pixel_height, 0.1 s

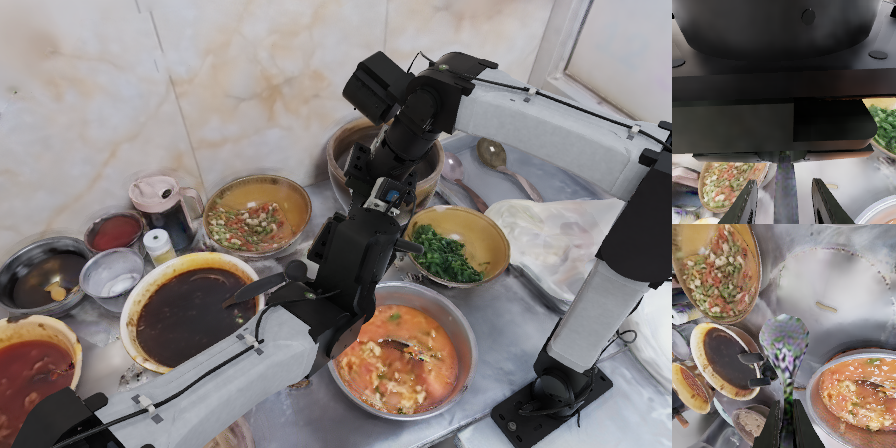R 31 497 485, -40 91 8, 89 41 -19, 10. L 24 495 450, 5 34 94, 88 43 -20, 40. Camera 710, 0 74 67, 100 0 0

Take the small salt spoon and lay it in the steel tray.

R360201215500499500490 L349231221500499500501
